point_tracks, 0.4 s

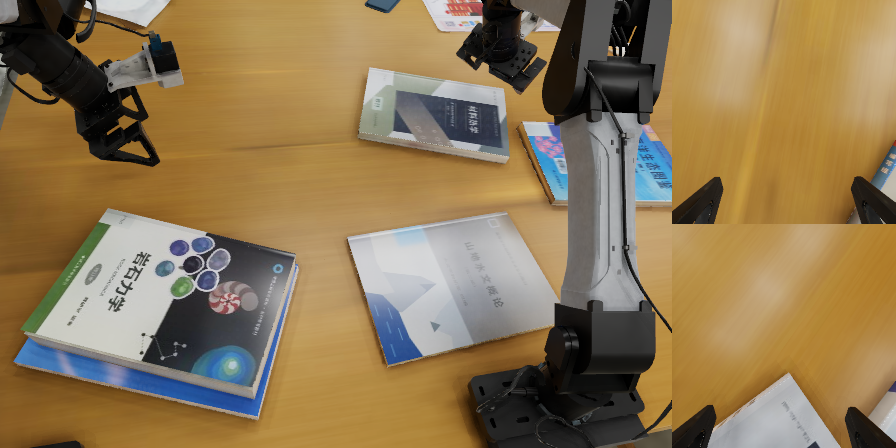R 304 -275 881, 29 24 93, 71 59 -38, 95. L -269 -124 663, 36 42 83, 37 75 -54, 95. Camera 567, 9 -60 -80
0: (501.3, 36.9, 0.770)
1: (474.0, 61.8, 0.902)
2: (525.7, 91.1, 0.859)
10: (73.7, 77.7, 0.563)
11: (151.1, 163.4, 0.632)
12: (138.4, 109.9, 0.694)

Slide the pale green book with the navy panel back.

0: (499.1, 46.9, 0.797)
1: (469.1, 72.3, 0.929)
2: (519.1, 101.5, 0.888)
